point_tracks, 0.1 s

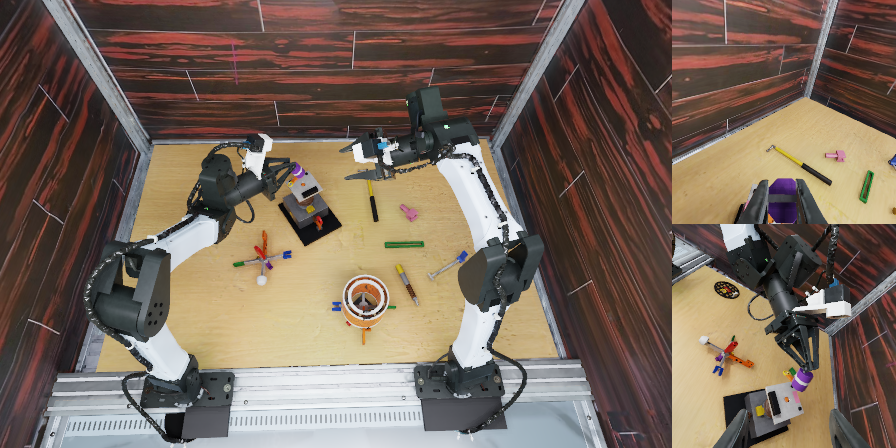R 24 -123 767, -94 19 29, -19 -98 1, 52. L -112 -141 881, 77 -49 42, 64 57 -51, 21. Camera 936, 1 -50 -86
0: (405.2, 150.1, 0.732)
1: (350.9, 181.5, 0.767)
2: (344.2, 147.3, 0.768)
10: (244.6, 186.8, 0.831)
11: (293.7, 168.6, 0.871)
12: (283.8, 160.1, 0.892)

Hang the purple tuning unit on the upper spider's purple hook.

0: (405.0, 149.8, 0.731)
1: (350.5, 181.5, 0.764)
2: (343.6, 147.2, 0.765)
10: (246.7, 180.7, 0.789)
11: (298.4, 160.0, 0.816)
12: (294.0, 153.9, 0.824)
